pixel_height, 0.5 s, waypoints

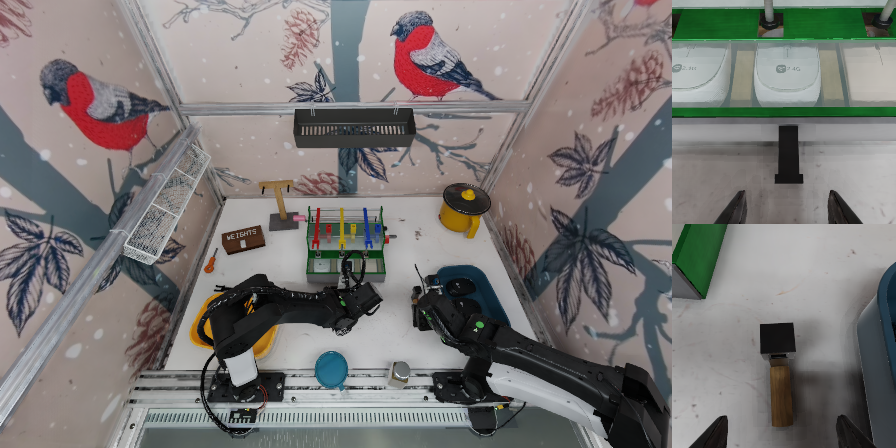R 259 781 348, -6 72 69, 100 0 9, 66. L 24 799 412, 1 67 74, 100 1 -2, 50. Camera 848, -1 75 66, 100 1 0

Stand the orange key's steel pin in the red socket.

R425306067 L289281131487494491499
